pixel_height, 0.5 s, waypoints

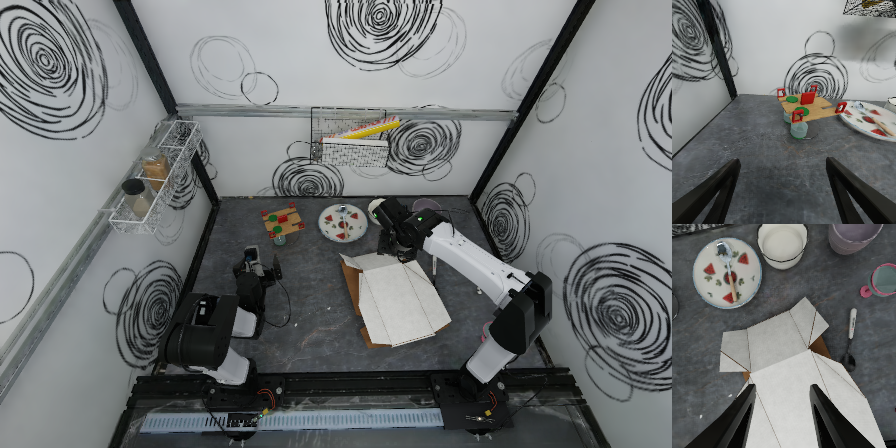R 183 682 476, 2 90 44, 99 5 -15, 55. L -228 768 491, -10 18 98, 99 -3 11, 91. Camera 884, 2 77 64, 100 -2 0

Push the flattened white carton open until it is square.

R363268171447503509498
